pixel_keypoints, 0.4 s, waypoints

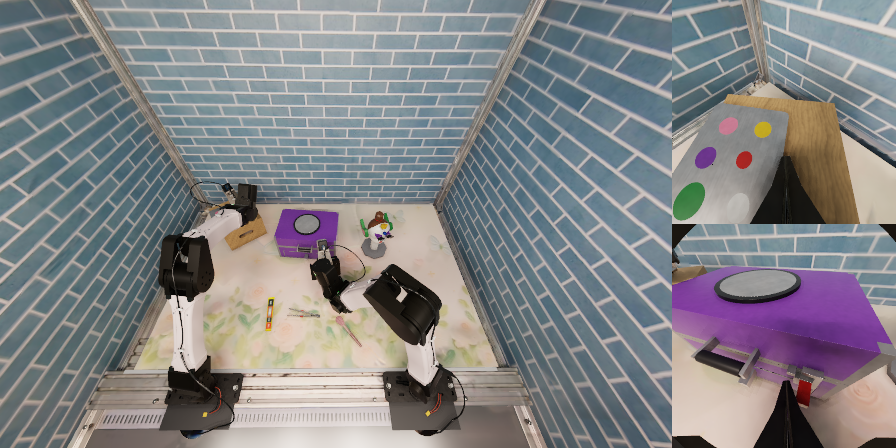R -55 120 849, -23 -46 86, 97 -17 17, 0. L -406 -59 932, -56 -12 82, 72 -55 42, 0. Camera 801, 1 -64 -77

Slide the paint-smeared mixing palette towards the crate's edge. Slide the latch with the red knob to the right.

R492579501483549502488547501 L403485490400480492395484492
